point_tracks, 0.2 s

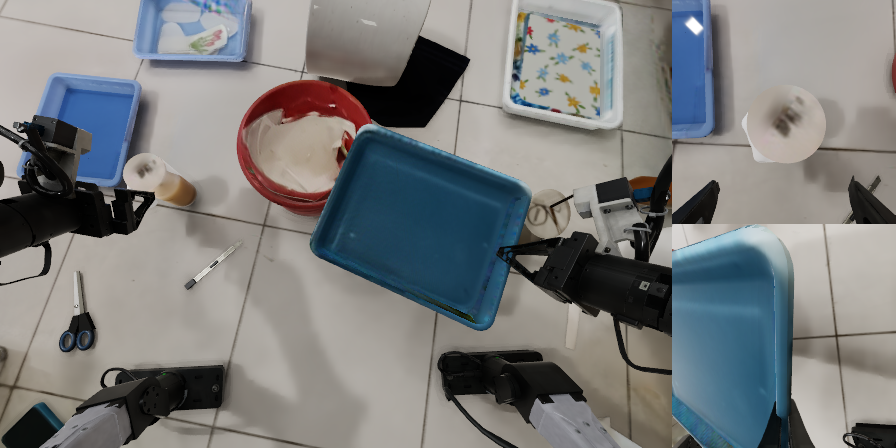R 236 42 349, -39 -19 90, 79 43 43, 3. L -354 -50 417, 8 -37 93, 99 17 -2, 92. Camera 557, 2 -19 -98
0: (636.5, 291.9, 0.241)
1: (504.7, 251.2, 0.344)
2: (513.2, 257.6, 0.354)
10: (32.2, 219.3, 0.306)
11: (152.2, 199.1, 0.416)
12: (85.5, 187.8, 0.418)

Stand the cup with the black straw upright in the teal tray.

0: (621.7, 321.3, 0.238)
1: (488.9, 277.9, 0.338)
2: (496.6, 281.5, 0.348)
10: (42.8, 222.2, 0.317)
11: (156.8, 201.5, 0.427)
12: (91.6, 190.5, 0.429)
